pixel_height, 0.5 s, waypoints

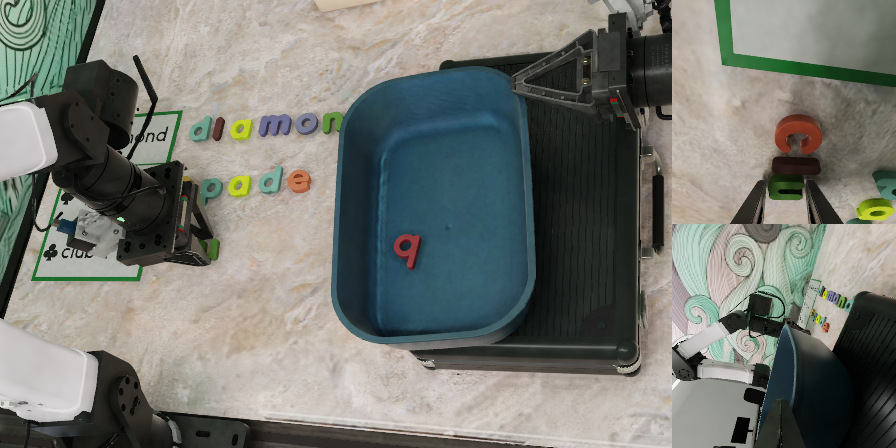R -74 647 462, -99 4 17, 8 97 23, 0. L -447 764 427, 13 99 -2, 3 2 100, 28. Camera 779, -32 83 46, 93 36 0

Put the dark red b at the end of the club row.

R527083132 L190226047510500499509
